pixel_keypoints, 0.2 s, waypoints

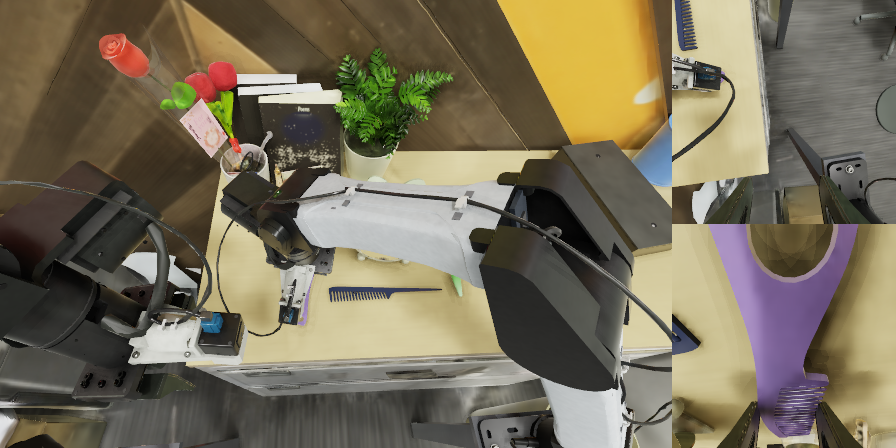R -51 59 584, 1 26 97, -99 -15 5, 40. L -162 152 359, 34 59 73, -4 79 -61, 48. Camera 556, 3 -52 -85

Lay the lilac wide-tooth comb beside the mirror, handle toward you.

R465537507477557507466555504 L259647503343760498365657506
